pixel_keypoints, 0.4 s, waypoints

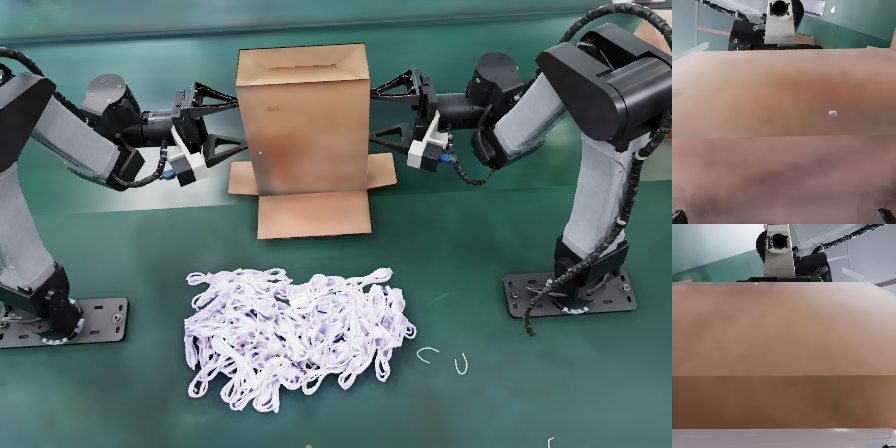R 62 -171 824, -100 6 -1, -3 -59 -80, 86. L -156 -158 824, 100 -5 1, 3 60 80, 85. Camera 809, -2 -43 -90

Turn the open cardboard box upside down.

R612330503537372501538298507 L330353503410385506397306502
